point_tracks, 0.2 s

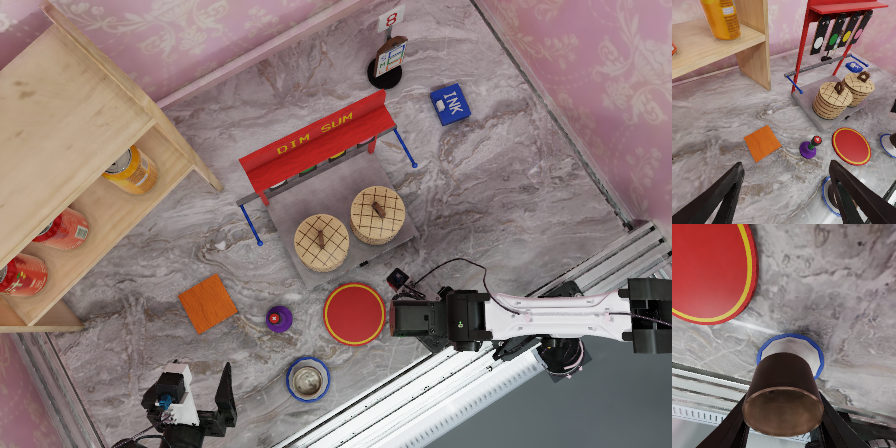R 178 179 1061, -4 19 98, 69 -70 16, 55. L -207 225 876, 9 -75 65, 99 3 -10, 80. Camera 1144, 0 -18 -98
0: (446.8, 318.8, 0.943)
1: (418.3, 335.5, 1.055)
2: (445.2, 305.8, 1.067)
10: (180.5, 450.2, 0.798)
11: (232.8, 372.6, 0.872)
12: (169.6, 369.1, 0.881)

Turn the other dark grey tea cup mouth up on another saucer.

0: (448.8, 318.4, 0.951)
1: (425.7, 332.2, 1.065)
2: (448.1, 308.1, 1.073)
10: (179.3, 453.0, 0.799)
11: (227.6, 373.7, 0.876)
12: (162.4, 372.2, 0.877)
